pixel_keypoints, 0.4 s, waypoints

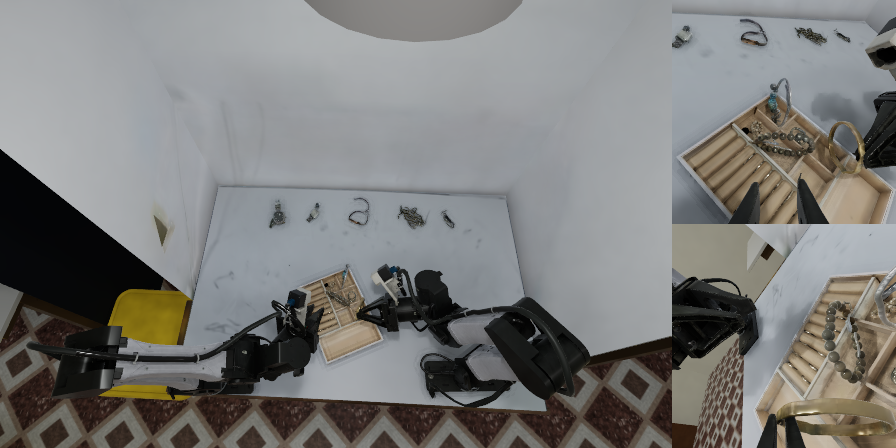R 64 222 899, -96 15 23, 20 -18 96, 4. L -48 207 874, 49 -44 75, 87 26 -42, 21. Camera 980, -1 -47 -88

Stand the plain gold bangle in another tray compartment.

R574628500525637503526633495 L450681500486633502474625498
